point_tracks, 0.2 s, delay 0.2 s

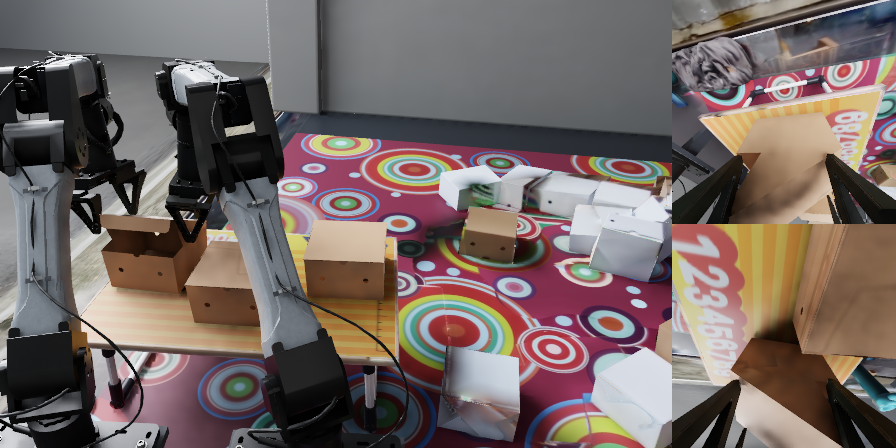R -238 0 961, -11 90 42, 4 42 -90, 88. L -382 -11 980, 13 92 36, 37 -39 85, 87. Camera 579, 0 -86 -50
0: (195.6, 156.3, 0.911)
1: (200.9, 211.0, 1.010)
2: (189.0, 238.2, 0.912)
10: (94.5, 150.0, 0.936)
11: (135.3, 206.3, 1.025)
12: (91.7, 229.8, 0.935)

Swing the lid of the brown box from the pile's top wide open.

0: (191.5, 160.5, 0.905)
1: (193.3, 216.3, 1.001)
2: (178.7, 242.3, 0.902)
10: (95.6, 153.7, 0.934)
11: (138.6, 210.4, 1.020)
12: (94.9, 233.8, 0.928)
